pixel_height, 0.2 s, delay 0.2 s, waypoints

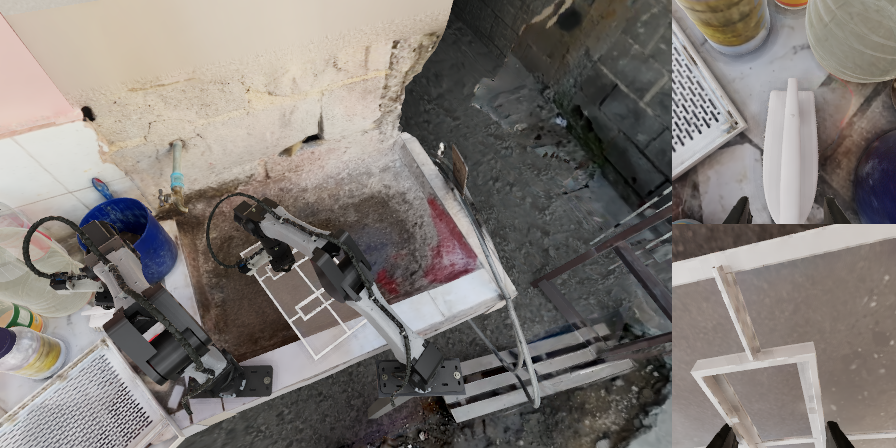R -139 949 451, 12 99 0, -44 6 89, 51. L -528 827 298, -56 82 -13, -20 1 98, 43. Camera 965, 1 85 52, 100 -1 0

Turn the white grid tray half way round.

R297252031504546498494 L109298137500501500501
